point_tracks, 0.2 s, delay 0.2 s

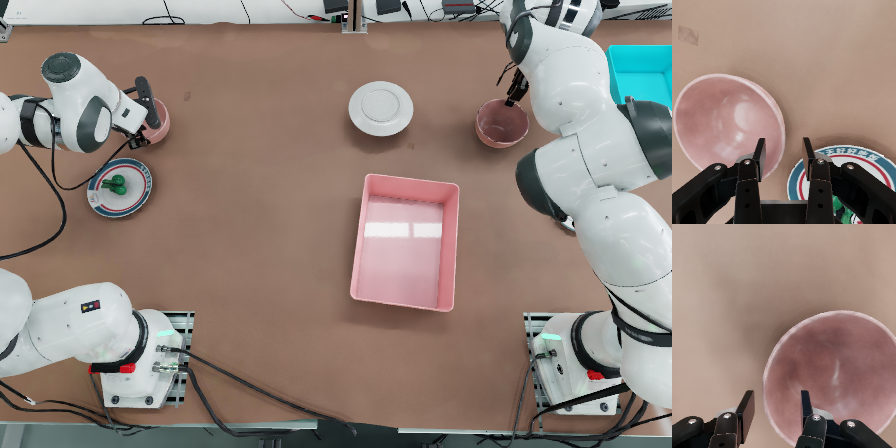R 477 -346 1101, -5 48 88, -35 81 -46, 40. L -521 -240 1089, -4 14 99, 32 94 -12, 39. Camera 1046, -2 -32 -95
0: (531.9, 60.7, 0.996)
1: (512.4, 90.0, 1.115)
2: (509.1, 104.8, 1.087)
10: (121.5, 117.3, 0.970)
11: (146.1, 145.3, 1.085)
12: (140.3, 125.3, 1.093)

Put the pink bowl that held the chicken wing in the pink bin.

0: (524.6, 68.8, 1.034)
1: (507.4, 96.7, 1.152)
2: (504.0, 110.9, 1.124)
10: (121.5, 117.3, 0.970)
11: (146.0, 145.4, 1.085)
12: (140.3, 125.3, 1.093)
